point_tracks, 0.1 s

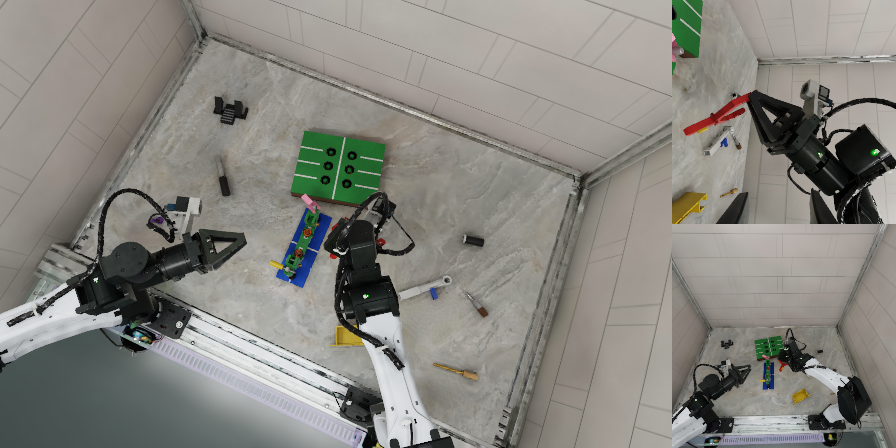R 18 2 857, -17 -52 84, -77 -46 -44, 15. L -185 32 769, 91 -33 25, 17 -25 -95, 33. Camera 1012, 0 -26 -97
0: (356.6, 258.4, 0.756)
1: (350.8, 228.5, 0.864)
2: (338.4, 221.1, 0.849)
10: (175.6, 262.8, 0.739)
11: (238.3, 237.7, 0.744)
12: (239.9, 243.5, 0.795)

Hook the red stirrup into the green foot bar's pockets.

0: (348.2, 259.8, 0.706)
1: (332.8, 214.7, 0.790)
2: (327.6, 209.7, 0.776)
10: (172.1, 263.7, 0.734)
11: (232.1, 233.7, 0.731)
12: (237.2, 241.8, 0.781)
